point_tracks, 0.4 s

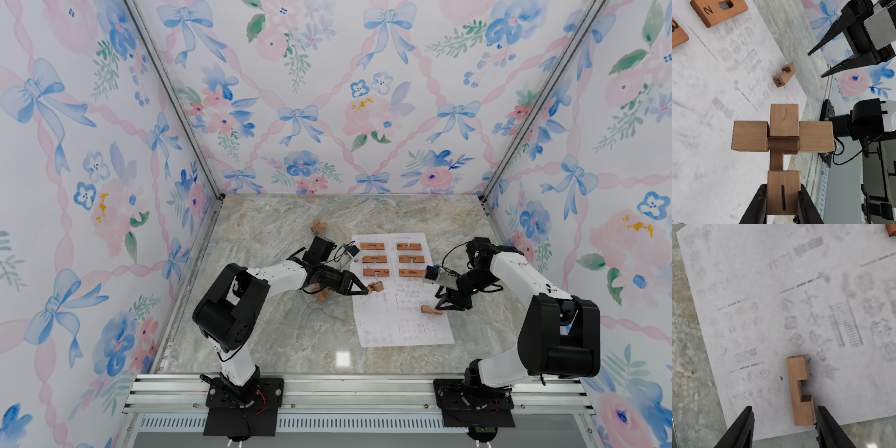R 310 232 838, -49 59 64, 26 -60 76, 40. L 81 199 837, 89 40 22, 30 -13 -95, 18. Camera 879, 1 -63 -78
0: (471.2, 282.8, 0.762)
1: (439.5, 309.6, 0.815)
2: (439.1, 293.3, 0.861)
10: (327.2, 276.1, 0.810)
11: (365.6, 291.0, 0.819)
12: (360.7, 289.8, 0.855)

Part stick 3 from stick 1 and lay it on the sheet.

0: (456.7, 267.5, 0.778)
1: (416.3, 287.0, 0.804)
2: (423.5, 287.2, 0.852)
10: (327.2, 276.1, 0.811)
11: (364.7, 290.8, 0.826)
12: (361.6, 290.1, 0.849)
